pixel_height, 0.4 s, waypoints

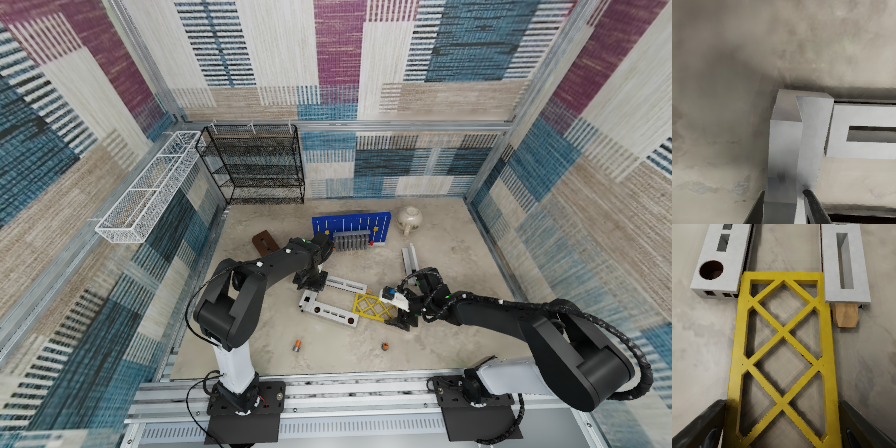R 165 782 272, -65 74 15, 25 2 97, 77. L -92 770 344, -2 100 3, 97 2 -25, 26. Camera 799, -1 77 63, 100 1 0

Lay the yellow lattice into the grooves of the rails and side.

R387308019501500499459 L313290022497499499501
